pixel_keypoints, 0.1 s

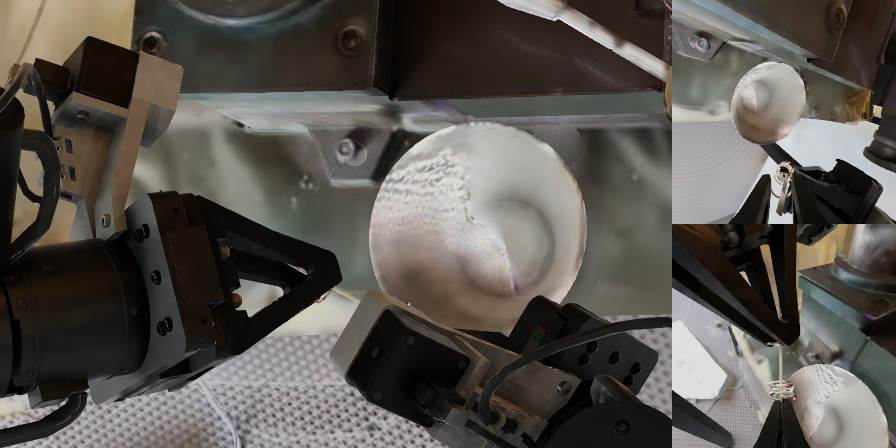R 40 52 634, -60 -42 68, 51 -85 -7, 2. L -16 24 625, 83 -11 55, 49 -32 -81, 17. Camera 722, -39 -15 -91

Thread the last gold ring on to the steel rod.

R782873500578695500598645500 L211639498483566500448597495
